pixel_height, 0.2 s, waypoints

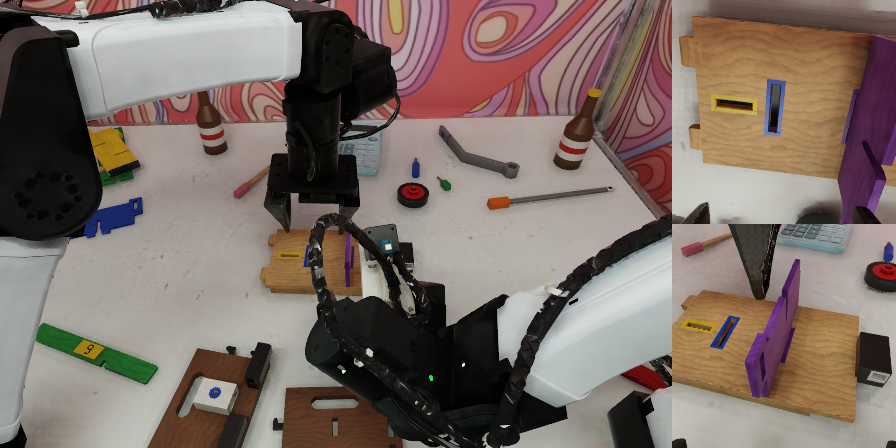R 30 418 329, -16 38 91, 98 -1 17, 87. L -39 389 424, -5 100 4, 100 5 0, 66. Camera 495, -2 68 74, 100 3 0

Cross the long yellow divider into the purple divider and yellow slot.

R371295077500500500501 L284202117512491500501
